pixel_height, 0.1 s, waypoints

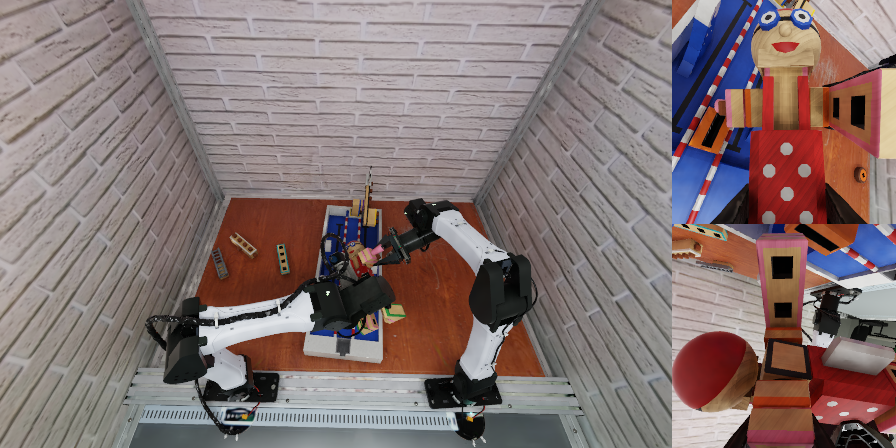R 114 659 408, -88 37 -28, 38 22 -90, 31. L 79 662 330, 29 66 69, 80 -56 19, 46. Camera 890, 1 78 63, 100 -1 0

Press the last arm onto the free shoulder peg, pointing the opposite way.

R375259237514488505469 L362281245482516493454
